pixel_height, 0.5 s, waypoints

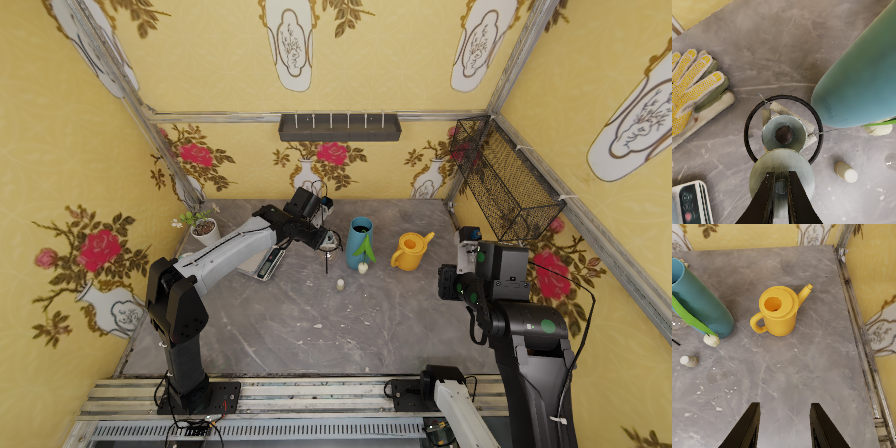R 262 507 274, 5 71 70, 100 0 -7, 34. L -57 619 467, 33 83 45, 80 1 -60, 8. Camera 800, -1 77 64, 100 1 0

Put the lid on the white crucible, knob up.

R450273293500501500499 L325232183500500500492
